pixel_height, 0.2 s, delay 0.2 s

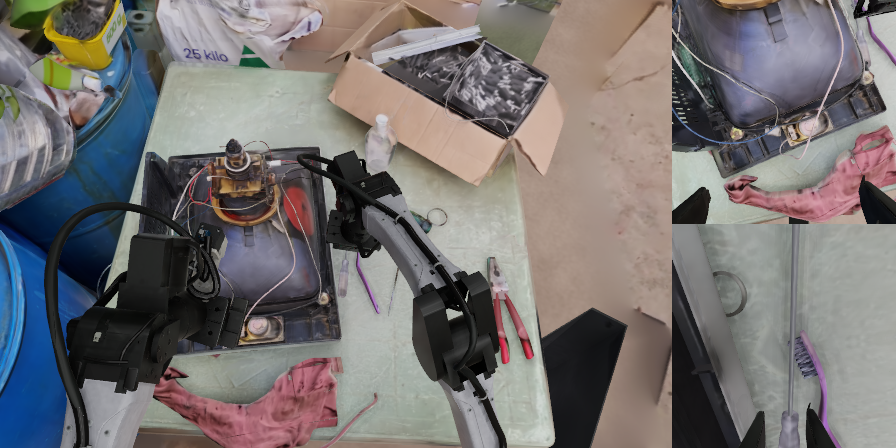R 35 888 424, -12 98 13, 99 13 -9, 23. L -173 684 233, 11 88 46, 96 2 -28, 91. Camera 931, 1 88 47, 100 -1 0

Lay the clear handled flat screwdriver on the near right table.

R347251018496500499499 L209303248
